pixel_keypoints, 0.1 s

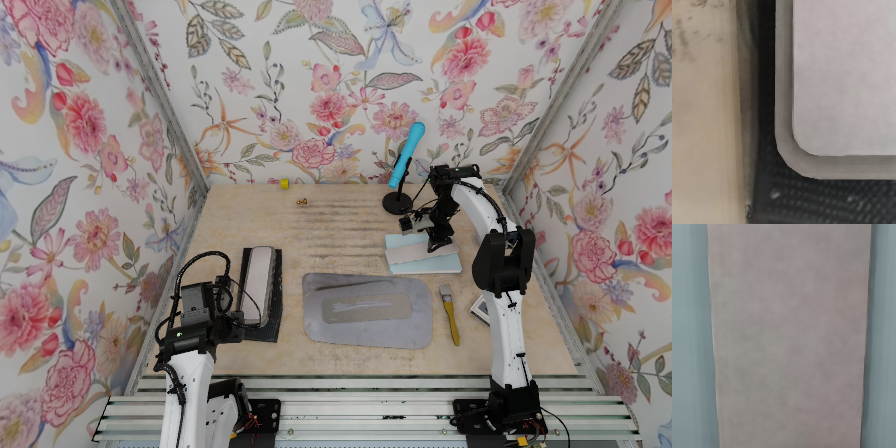R 274 47 967, -19 67 72, -20 -75 64, 77. L -258 243 783, -1 17 99, 100 -2 2, 38. Camera 863, -1 -64 -77

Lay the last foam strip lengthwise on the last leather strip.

R606482503596544499583504505 L378659500407646500386647500
